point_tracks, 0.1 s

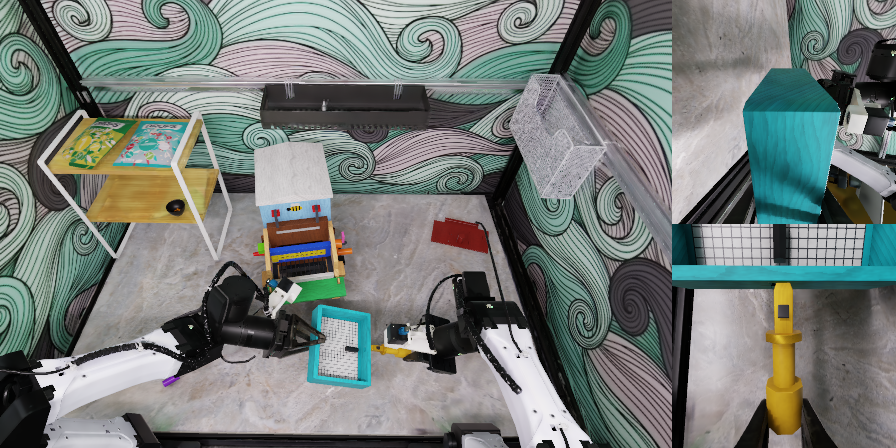R 145 258 771, -56 43 71, 3 -84 54, 22. L -40 225 735, 93 23 29, 37 -50 -78, 39. Camera 885, 0 -65 -76
0: (454.9, 339.2, 0.686)
1: (408.9, 362.8, 0.760)
2: (407.5, 341.7, 0.782)
10: (253.4, 331.5, 0.701)
11: (320.5, 337.0, 0.712)
12: (310.5, 345.0, 0.758)

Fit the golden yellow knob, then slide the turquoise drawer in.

0: (454.9, 339.2, 0.686)
1: (408.5, 357.3, 0.765)
2: (407.8, 346.9, 0.776)
10: (253.1, 330.5, 0.698)
11: (317.3, 338.5, 0.723)
12: (314.1, 341.2, 0.739)
